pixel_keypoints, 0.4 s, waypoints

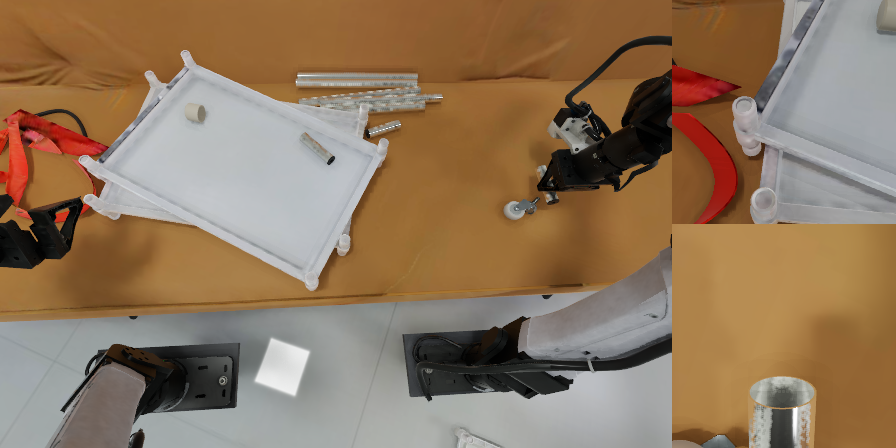R 409 -74 604, -9 23 97, 99 -5 10, 18. L -403 -27 425, 4 -58 81, 100 7 0, 91. Camera 567, 4 -36 -93

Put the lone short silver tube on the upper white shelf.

R700369360644420389654414390 L126562500247475500163467500
